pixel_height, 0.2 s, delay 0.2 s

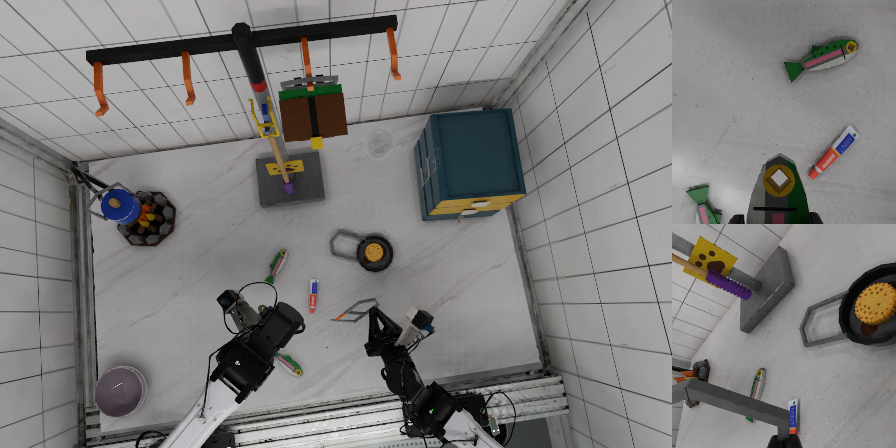R 90 1024 -4, -37 35 86, 64 77 -4, 4. L -145 993 -17, -5 93 36, 71 -21 67, 27. Camera 1164, 0 98 19, 100 0 0

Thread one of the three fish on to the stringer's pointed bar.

R375313140500500500496 L312335209523559466490
